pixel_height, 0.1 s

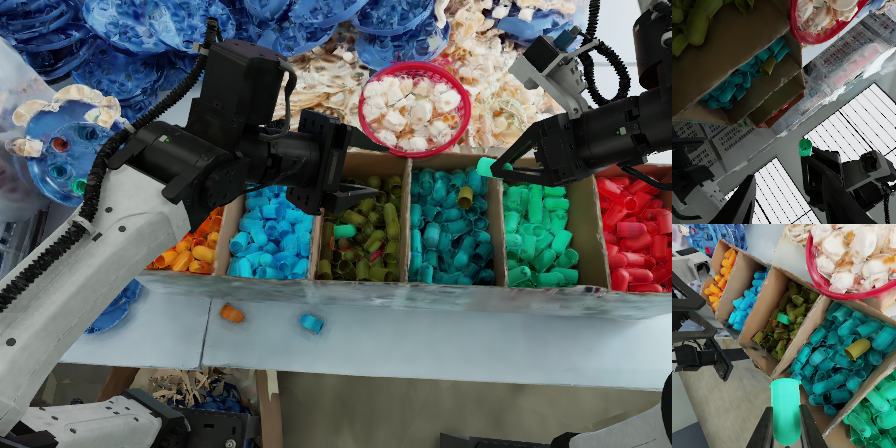R 171 481 255, -67 73 10, 69 57 45, 18. L 21 486 258, 82 55 16, 24 -58 78, 47. Camera 777, -4 93 37, 100 4 0

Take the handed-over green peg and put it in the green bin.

R534188277508492483496 L335185277505496511501
